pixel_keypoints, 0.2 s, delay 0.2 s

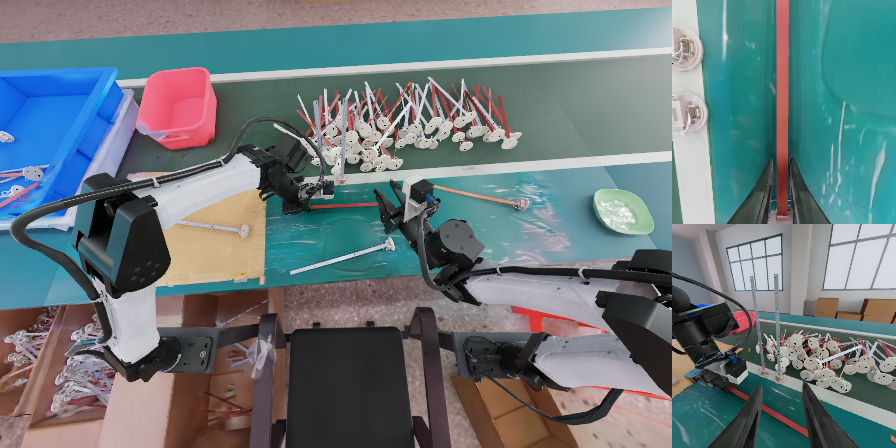R 113 -79 500, -49 -81 34, 87 -45 19, 38. L -86 -53 661, 34 32 88, 8 93 -36, 14. Camera 610, -1 -37 -93

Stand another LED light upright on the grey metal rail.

R581513500537458499561440501 L450446498472478502472470495
